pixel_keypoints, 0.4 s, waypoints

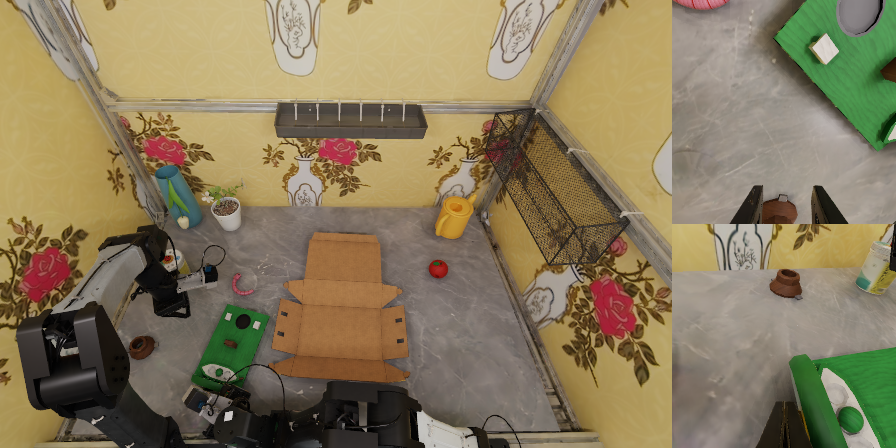R -297 389 728, -82 -16 55, 46 -77 45, 0. L -379 211 796, 12 67 73, 46 61 -64, 29. Camera 845, 1 -66 -75

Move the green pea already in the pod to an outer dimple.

R401794490363760486369747486 L339619473359672467362650467
